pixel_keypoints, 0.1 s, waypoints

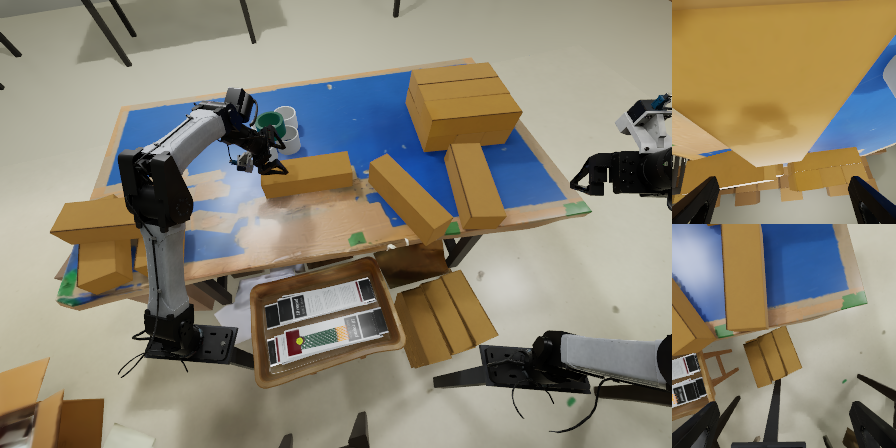R 489 -72 503, 9 7 99, 100 4 -9, 95. L -161 -198 842, 60 24 76, -17 -90 41, 93. Camera 720, -5 -53 -85

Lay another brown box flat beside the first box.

R842414500 L414373497445379501448427495
